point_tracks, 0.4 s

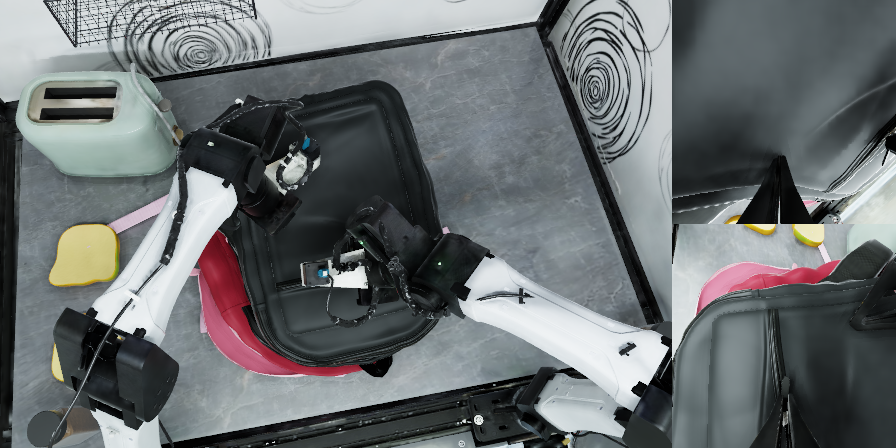R 16 72 780, -49 11 86, -10 -99 8, 7. L -89 -16 799, 22 26 94, 75 57 -33, 0. Camera 894, 0 -33 -95
0: (391.1, 266.5, 0.676)
1: (346.8, 278.4, 0.779)
2: (345.1, 261.0, 0.781)
10: (251.9, 190.3, 0.686)
11: (284.9, 217.8, 0.795)
12: (276.1, 210.7, 0.802)

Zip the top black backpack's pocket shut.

0: (423.1, 262.4, 0.675)
1: (373.1, 273.4, 0.776)
2: (371.0, 260.7, 0.777)
10: (252.1, 193.1, 0.697)
11: (281.6, 222.5, 0.806)
12: (272.8, 215.5, 0.813)
